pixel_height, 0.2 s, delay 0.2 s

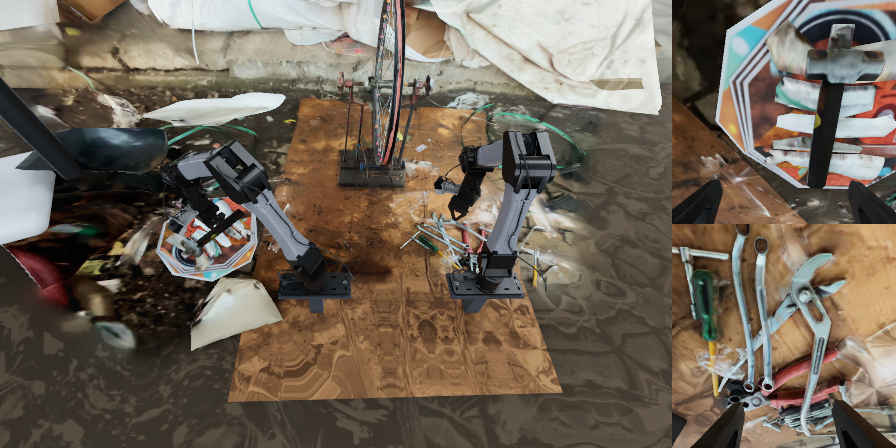R 437 927 796, 0 100 -1, 64 0 77, 63. L -424 896 722, -1 100 1, -79 -1 61, 91. Camera 1057, 0 78 62, 100 0 0

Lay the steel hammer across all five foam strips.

R459212130500500500499 L209222166500500499501
